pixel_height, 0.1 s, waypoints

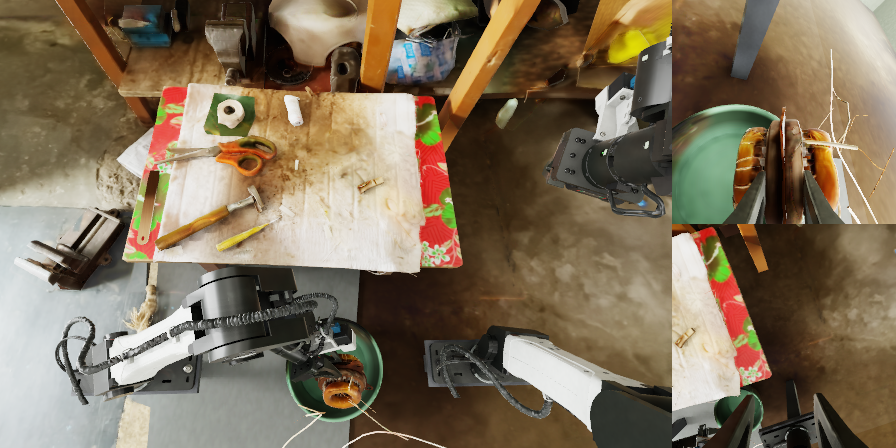R 351 443 253, 12 92 37, 95 0 -31, 45. L 45 816 -3, 76 55 -35, -6 -48 -88, 27. Camera 1039, 5 93 36, 100 -6 0

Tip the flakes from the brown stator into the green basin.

R566174597499499500501 L339367226438464522473
